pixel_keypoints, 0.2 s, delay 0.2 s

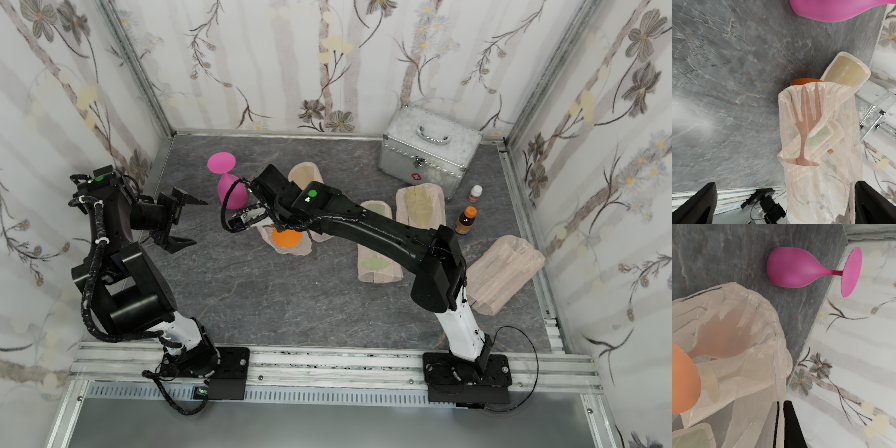R -140 -56 885, -32 -20 93, -35 -88 -31, 3. L -326 -4 894, 61 8 79, 31 -94 -14, 94. Camera 951, 1 -53 -85

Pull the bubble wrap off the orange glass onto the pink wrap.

R461496445452486452449476454 L312521469371498483345553491
